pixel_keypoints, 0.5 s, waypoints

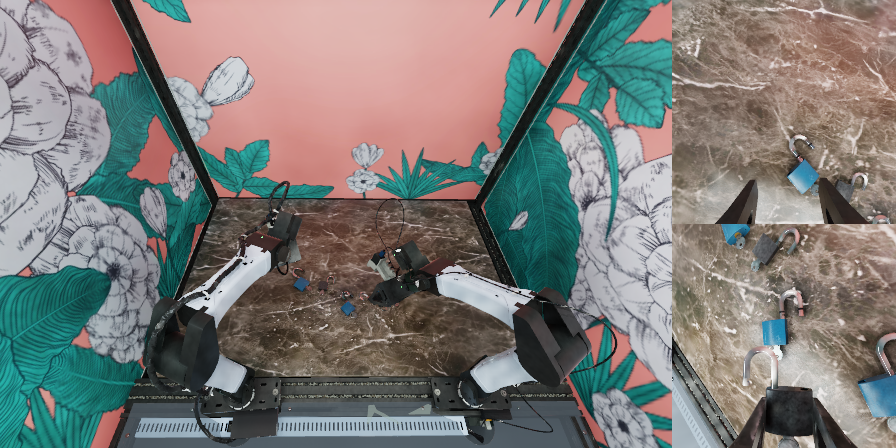R 121 225 832, -59 48 65, 71 -9 70, 32. L -164 94 848, -12 13 98, 95 -27 16, 43. Camera 875, 1 -64 -77

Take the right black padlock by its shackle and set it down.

R547578519511596495514598470 L458531453471552445456564441
